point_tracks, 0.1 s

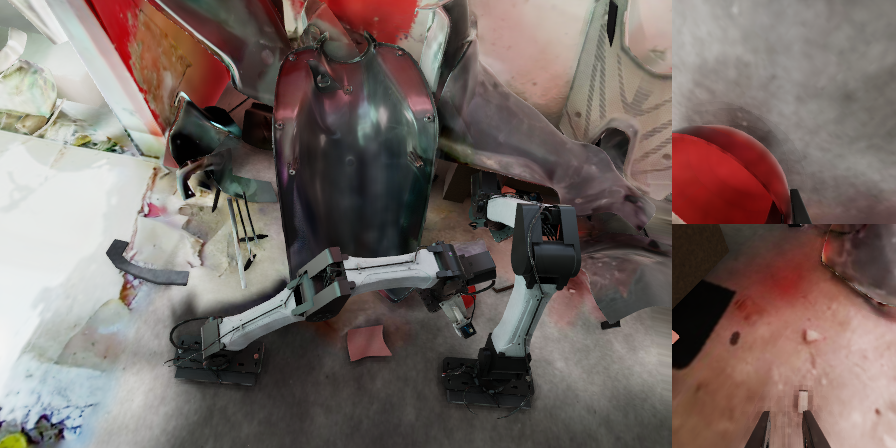R 485 6 1113, 71 18 68, 25 84 -48, 23. L 256 184 996, 18 41 89, -89 46 -3, 6. Camera 990, 2 -51 -86
0: (493.0, 217.9, 1.031)
1: (508.7, 219.8, 1.124)
2: (515.9, 233.0, 1.103)
10: (442.7, 285.7, 0.888)
11: (435.4, 301.4, 0.995)
12: (444.7, 296.5, 0.996)

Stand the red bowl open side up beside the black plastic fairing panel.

0: (494.0, 218.1, 1.030)
1: (512.6, 219.5, 1.117)
2: (519.7, 232.6, 1.096)
10: (438.6, 288.2, 0.899)
11: (429.3, 304.2, 1.005)
12: (436.7, 300.5, 1.007)
